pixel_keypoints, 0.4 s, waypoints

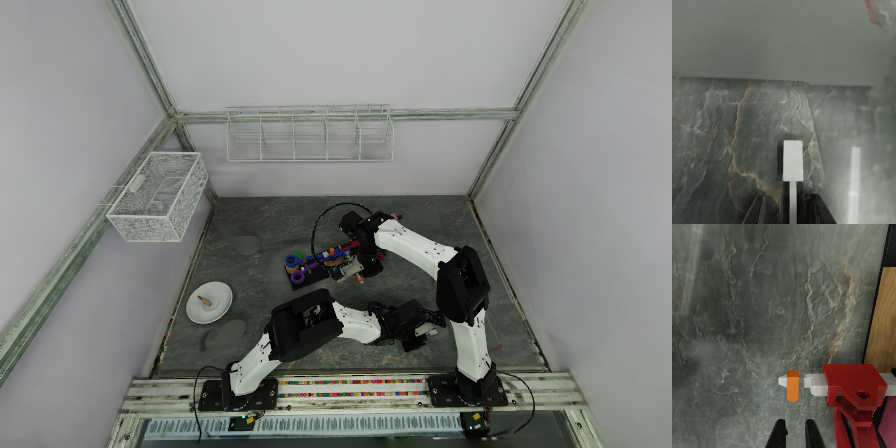R 87 156 873, -3 62 78, -41 -72 56, 12. L 267 334 836, 71 32 63, 21 76 -62, 27. Camera 871, 1 -64 -77

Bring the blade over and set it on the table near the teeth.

R531542499530580497524564503 L565658499590677494583650501
